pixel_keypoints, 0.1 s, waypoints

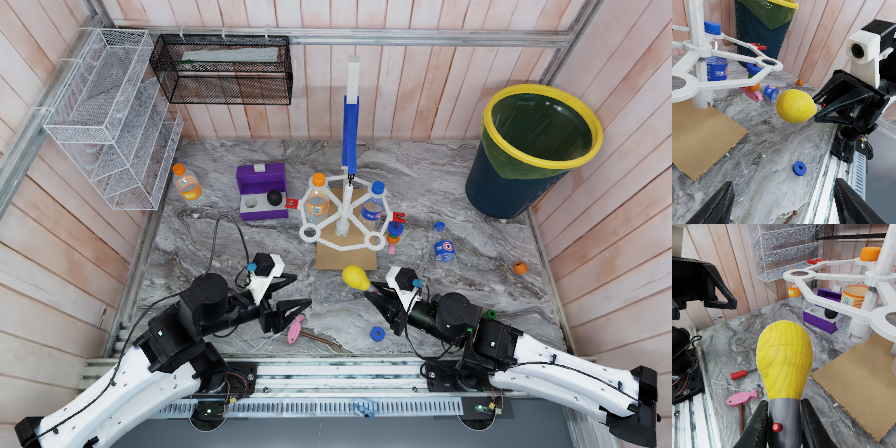R 77 140 769, -83 -34 43, 54 -66 52, 20. L -76 134 734, 88 -20 44, 46 58 -67, 66. Camera 947, 1 -50 -86

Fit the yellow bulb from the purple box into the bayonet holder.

R598643494541617513549602514 L415624537481617534461565522
